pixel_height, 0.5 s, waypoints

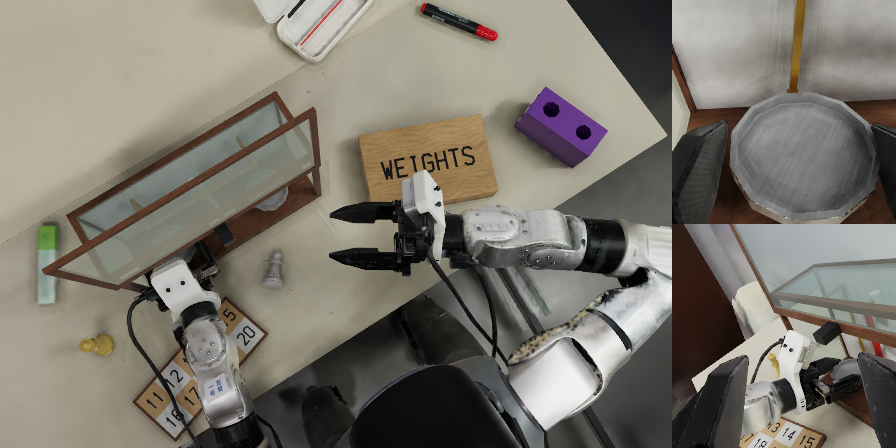R 5 698 112, -100 0 1, 0 41 91, 46. L -229 897 131, -42 32 85, 89 0 45, 61. Camera 952, 0 98 18, 100 0 0

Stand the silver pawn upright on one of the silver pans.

R341237254 L174246053500500500515
